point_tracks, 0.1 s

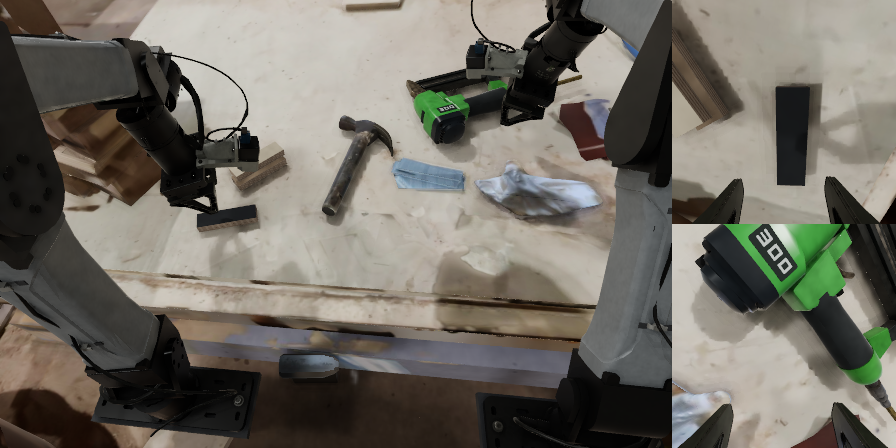R 314 -215 696, -7 29 95, 33 -89 30, 72. L -207 -48 641, 21 51 84, 19 82 -54, 58. Camera 560, -5 -57 -82
0: (551.3, 56.8, 0.582)
1: (506.1, 125.0, 0.682)
2: (516.2, 83.9, 0.710)
10: (169.5, 145.7, 0.541)
11: (211.1, 213.7, 0.620)
12: (210.3, 177.2, 0.662)

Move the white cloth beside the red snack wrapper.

0: (562.0, 50.2, 0.557)
1: (507.8, 118.7, 0.659)
2: (531.4, 81.4, 0.684)
10: (175.2, 152.6, 0.552)
11: (214.7, 221.2, 0.626)
12: (214.8, 185.5, 0.672)
